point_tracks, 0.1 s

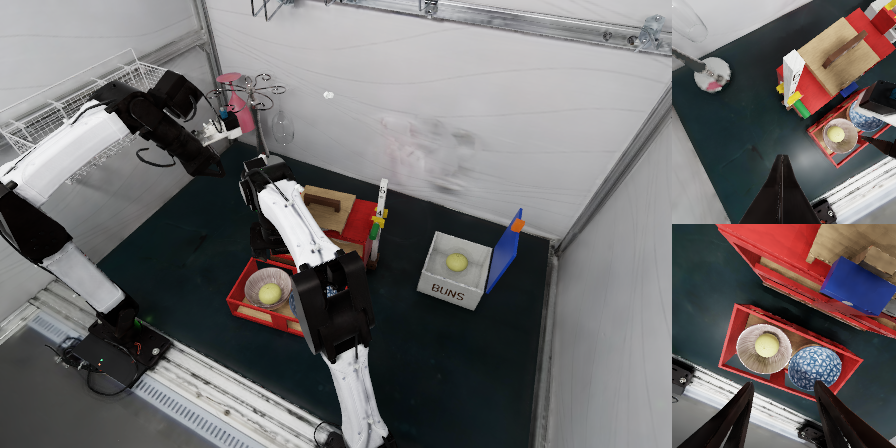R -123 68 813, -4 57 82, 99 -8 10, 67. L -262 -116 826, 41 39 82, 57 60 -57, 0. Camera 817, 0 -68 -73
0: (275.3, 224.2, 0.714)
1: (260.8, 256.6, 0.808)
2: (300.1, 253.0, 0.817)
10: (179.3, 142.0, 0.728)
11: (221.6, 174.9, 0.821)
12: (218.2, 170.4, 0.832)

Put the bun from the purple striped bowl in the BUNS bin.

0: (265.7, 232.8, 0.725)
1: (252.7, 264.2, 0.819)
2: (291.4, 260.1, 0.829)
10: (179.3, 142.0, 0.727)
11: (221.6, 174.9, 0.821)
12: (218.2, 170.3, 0.832)
